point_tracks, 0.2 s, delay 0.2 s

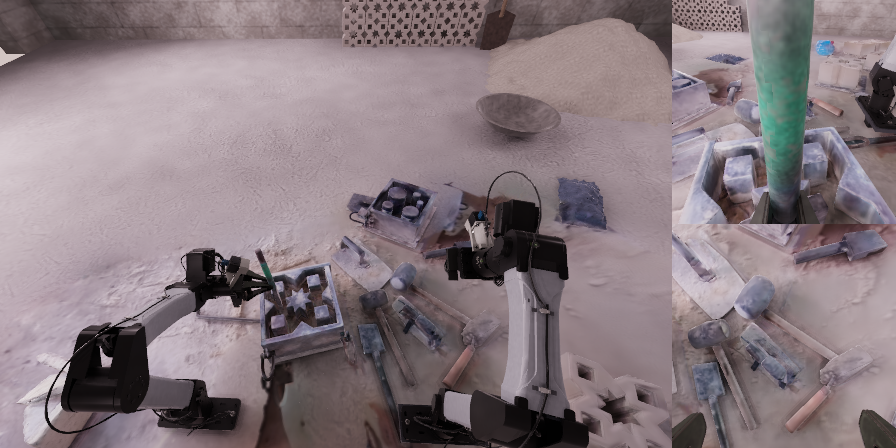R 311 102 672, 0 24 97, 100 1 -1, 92. L -184 165 775, 99 0 11, 8 72 -69, 15. Camera 922, -2 -66 -75
0: (494.5, 261.6, 0.556)
1: (443.5, 267.0, 0.673)
2: (491.1, 267.5, 0.672)
10: (223.2, 285.5, 0.762)
11: (268.2, 290.1, 0.763)
12: (269.3, 278.9, 0.787)

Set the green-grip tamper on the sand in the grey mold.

0: (494.6, 261.5, 0.556)
1: (443.6, 266.9, 0.673)
2: (491.1, 267.4, 0.672)
10: (227.5, 293.5, 0.782)
11: (271.6, 296.0, 0.789)
12: (272.3, 289.9, 0.803)
